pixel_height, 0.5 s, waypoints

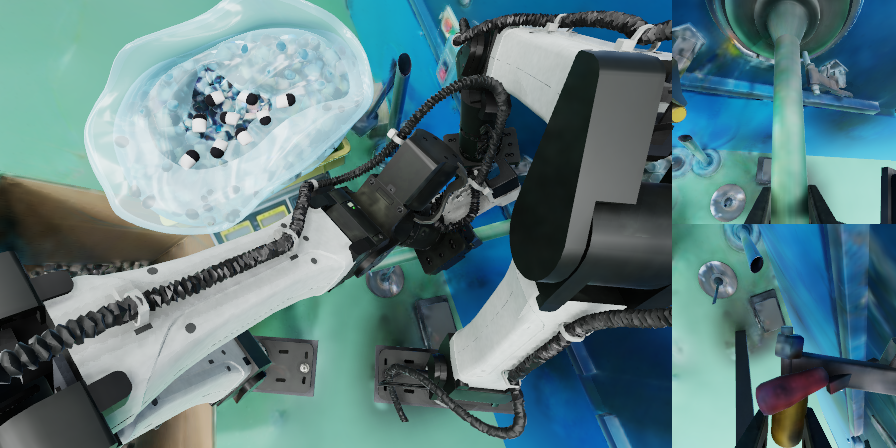R 220 516 247, 26 95 -18, 96 -27 -7, 21. L 170 447 130, 80 61 4, 25 -26 -93, 21. Camera 1071, -3 95 32, 100 4 0

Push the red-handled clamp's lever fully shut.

R480187557492487502479 L469236623500500500479
